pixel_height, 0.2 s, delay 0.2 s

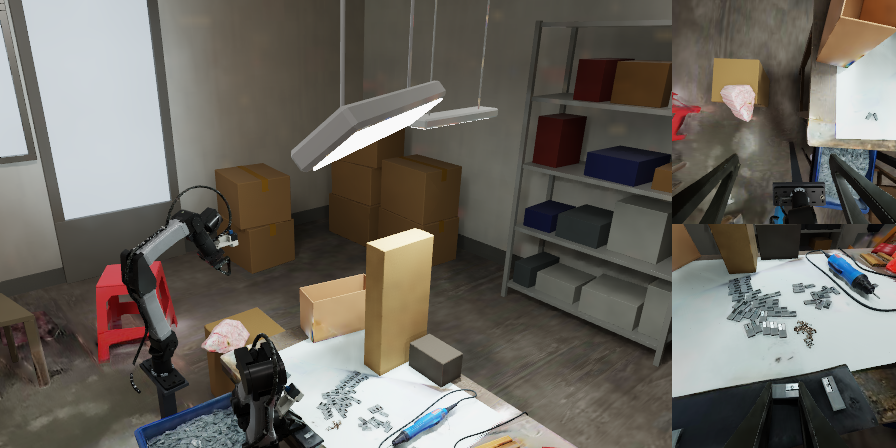R -105 1061 1188, 77 47 43, 49 0 -87, 27. L -417 793 1673, 34 89 30, 65 1 -76, 93. Camera 1089, 0 35 94, 100 0 0

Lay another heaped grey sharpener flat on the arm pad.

R300422028500500500512 L221268296
